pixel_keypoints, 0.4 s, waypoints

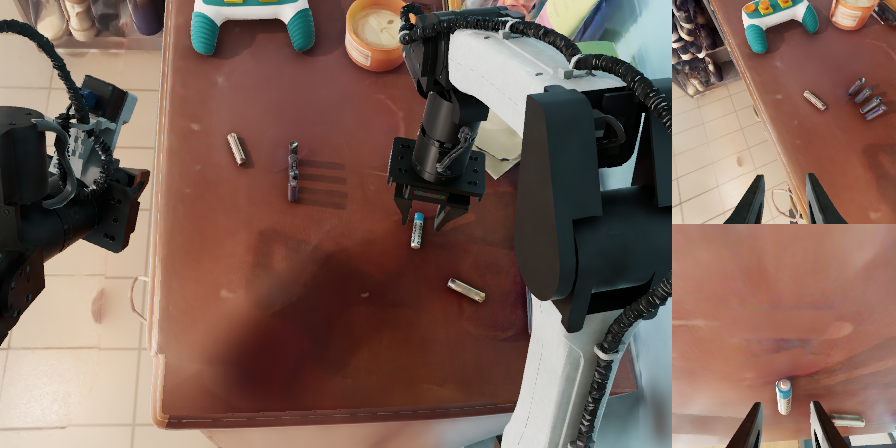R 101 -7 782, -10 64 76, 98 18 -3, 34. L -210 -51 670, 24 -37 90, 92 37 -9, 30. Camera 732, 7 -39 -92

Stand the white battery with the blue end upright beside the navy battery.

R604381521561485518602497519 L218489500316439500268409500
